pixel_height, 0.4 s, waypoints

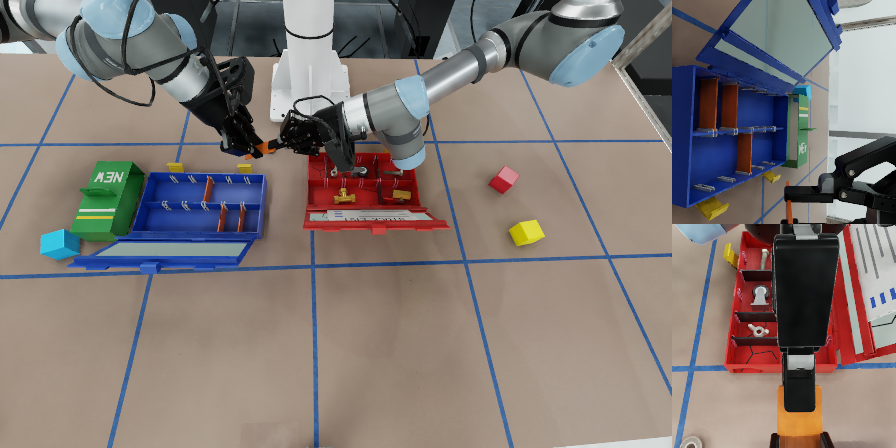R -153 510 419, 42 91 2, 4 0 -100, 31. L -110 502 421, -91 42 -4, -42 -91 -2, 3. Camera 704, 4 91 42, 100 -5 0

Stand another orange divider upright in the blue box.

R254145201500500500514 L275144203501500500497
